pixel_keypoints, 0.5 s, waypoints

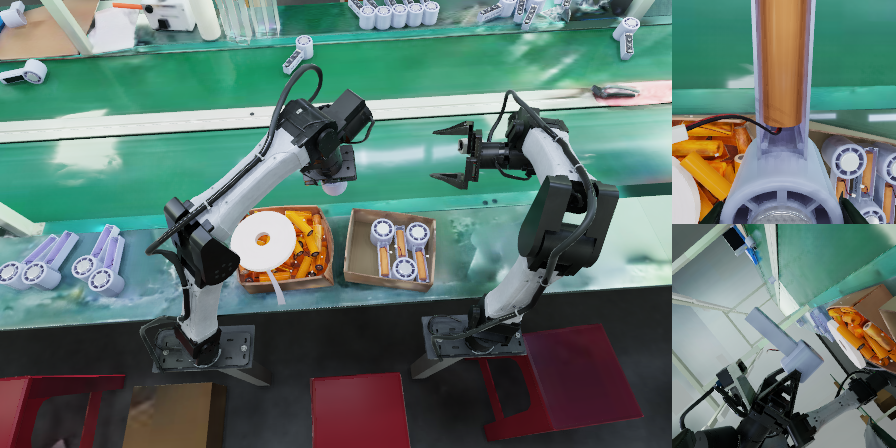R 225 -154 822, -95 -7 32, 7 91 42, 91. L -8 -105 804, 10 14 98, 99 -10 -8, 59. Camera 899, -2 -46 -89

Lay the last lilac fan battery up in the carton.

R659398500602357498600434502 L536509499540524503522525494
